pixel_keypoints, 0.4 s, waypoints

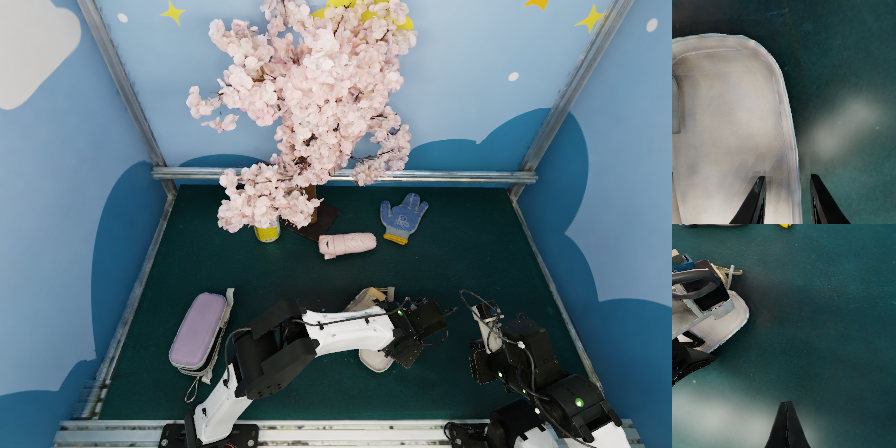R 294 258 775, -20 -3 98, 96 -19 19, 0. L 148 296 876, 16 42 89, 78 50 -38, 31. Camera 891, 3 -63 -78

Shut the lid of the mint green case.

R675715499633682499641678500 L559672501568691503553674500
